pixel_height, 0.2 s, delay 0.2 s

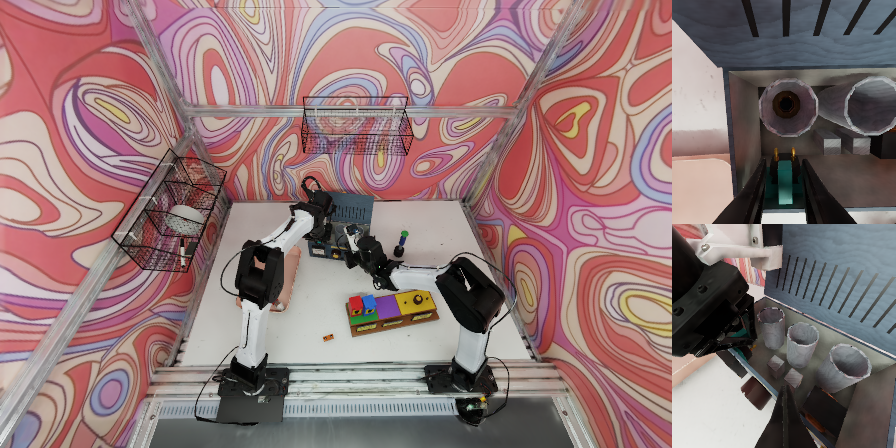R 40 774 535, -46 44 77, 86 1 51, 0. L -63 789 581, 5 94 33, 99 1 -16, 30. Camera 886, 0 77 64, 100 0 0

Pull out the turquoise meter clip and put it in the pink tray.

R349251084492500493500 L320238102499500501470
